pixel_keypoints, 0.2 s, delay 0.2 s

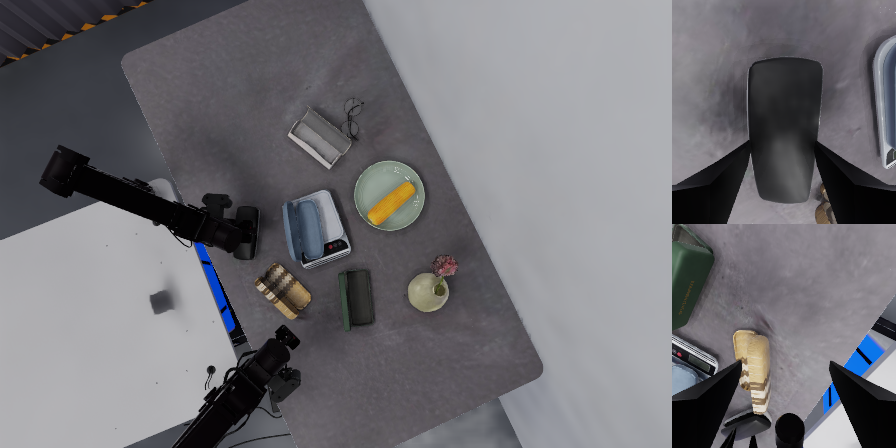R -150 307 1000, 16 -10 98, -69 71 18, 87. L -267 24 1105, 28 8 96, 96 5 -29, 60. Camera 1147, 1 -7 -100

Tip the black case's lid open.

R425711500456656500427700501 L363508515410514478396513501
